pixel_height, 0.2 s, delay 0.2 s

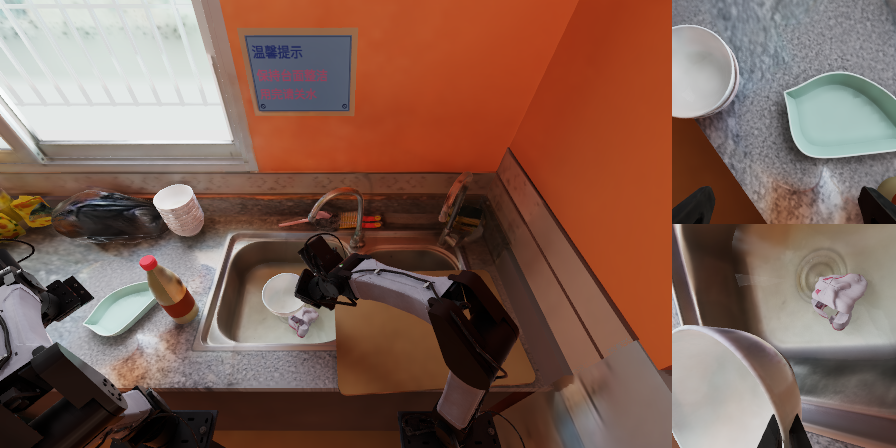R -79 707 403, -46 85 27, 85 51 -17, 5. L -607 626 314, -39 87 31, 60 -2 80, 90. Camera 818, 0 73 68, 100 0 0

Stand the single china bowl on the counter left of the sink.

R278296110507497502495 L059314192500500500501
